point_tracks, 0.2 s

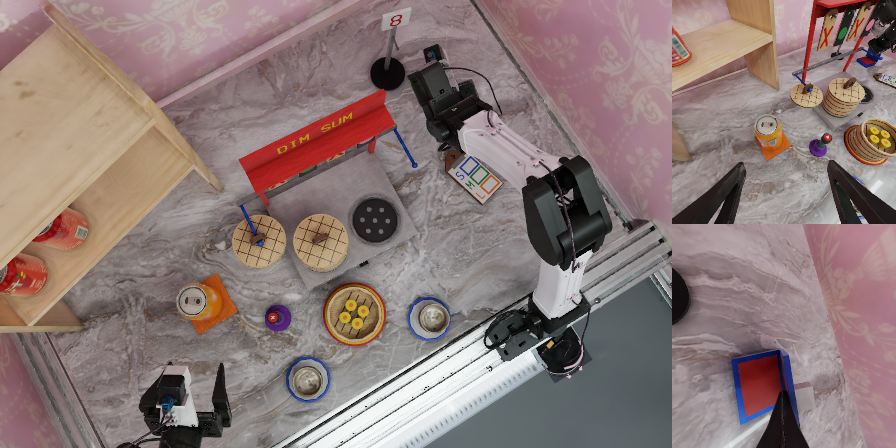R 240 -255 1139, 30 -43 85, 87 -23 -43, 0. L -216 228 878, 2 -76 65, 100 2 -1, 76. Camera 1144, 0 -18 -98
0: (448.5, 112.1, 1.038)
1: (451.9, 97.8, 1.144)
2: (461.6, 94.5, 1.135)
10: (179.3, 451.9, 0.800)
11: (226.5, 373.2, 0.878)
12: (163.7, 371.5, 0.878)

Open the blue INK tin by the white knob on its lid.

0: (457.8, 108.2, 1.032)
1: (459.3, 94.3, 1.139)
2: (469.0, 90.7, 1.130)
10: (179.2, 451.9, 0.800)
11: (226.7, 373.2, 0.878)
12: (163.5, 371.5, 0.878)
